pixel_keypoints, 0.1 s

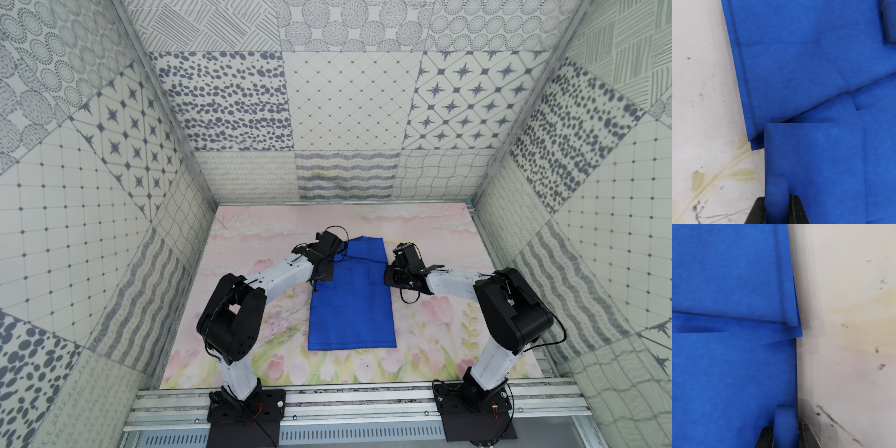R 188 190 973, -27 17 95, 94 25 22, 11. L -62 158 920, -6 22 97, 99 9 4, 11. Camera 890, 1 -64 -77

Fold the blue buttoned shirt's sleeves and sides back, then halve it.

R574581501547575487551577489 L495553465493556470487555469
